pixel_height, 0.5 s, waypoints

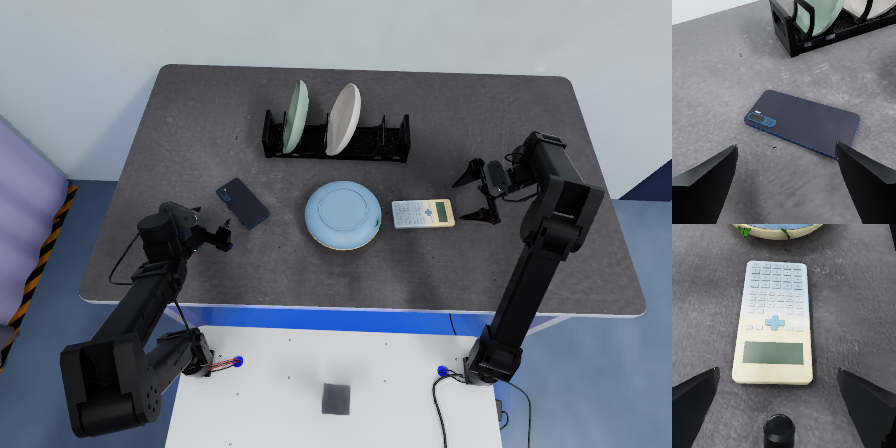R 328 827 494, -72 70 -2, -6 -3 100, 91. L -286 788 424, 25 50 83, 93 11 -35, 75. Camera 882, 1 89 46, 100 -1 0

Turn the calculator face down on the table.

R459203055496501503501 L213217094500501500499
